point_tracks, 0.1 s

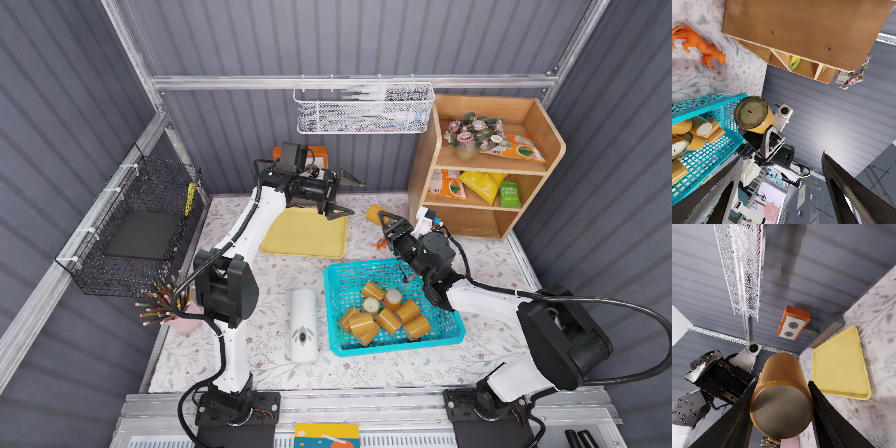R 129 -12 816, -51 -67 54, 25 49 84, 50. L 49 -66 774, 95 16 25, 27 -82 -51, 79. Camera 873, -1 -63 -77
0: (412.1, 251.3, 0.752)
1: (381.9, 212.9, 0.787)
2: (384.9, 225.8, 0.846)
10: (309.3, 189.5, 0.744)
11: (360.8, 181.1, 0.749)
12: (349.3, 214.1, 0.799)

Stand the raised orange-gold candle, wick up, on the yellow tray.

0: (413.8, 247.9, 0.741)
1: (384.5, 211.1, 0.783)
2: (385.0, 215.7, 0.807)
10: (311.6, 192.7, 0.762)
11: (361.8, 184.9, 0.770)
12: (350.3, 217.1, 0.817)
